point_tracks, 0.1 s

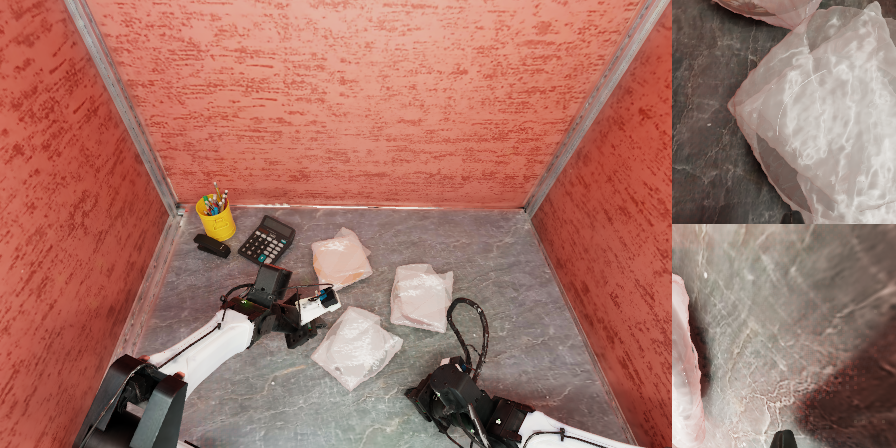R 165 378 800, -49 18 85, 57 81 16, 0. L -34 230 822, 66 30 69, 29 74 -61, 0. Camera 870, 2 -65 -76
0: (451.6, 407.9, 0.697)
1: (407.8, 390.7, 0.798)
2: (412.6, 397.3, 0.801)
10: (280.9, 318.2, 0.740)
11: (322.4, 328.8, 0.816)
12: (320.0, 320.8, 0.828)

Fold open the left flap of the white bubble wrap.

0: (455.2, 403.7, 0.676)
1: (409.3, 386.1, 0.776)
2: (414.2, 392.8, 0.779)
10: (292.0, 319.2, 0.763)
11: (331.5, 330.1, 0.838)
12: (329.1, 322.3, 0.850)
